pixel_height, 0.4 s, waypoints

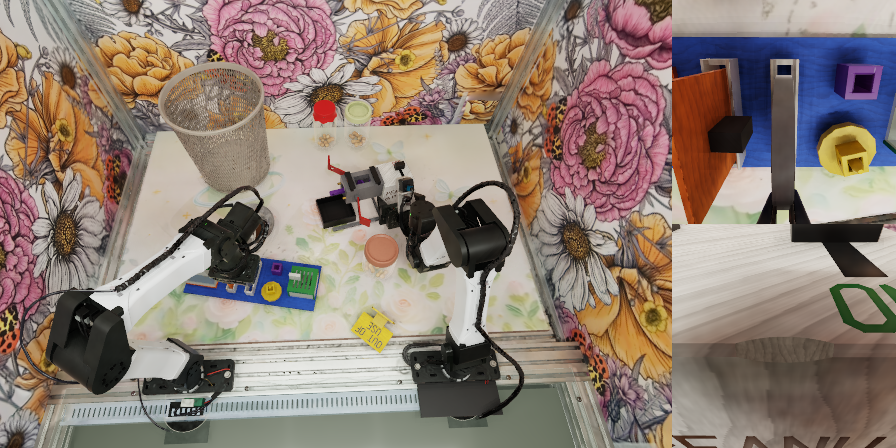R 167 889 612, -27 29 92, 96 2 28, 85. L -216 846 352, 4 99 10, 99 -2 -16, 9. Camera 937, 0 86 51, 100 0 0

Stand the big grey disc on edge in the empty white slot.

R394198049500500500490 L246280079502500501491
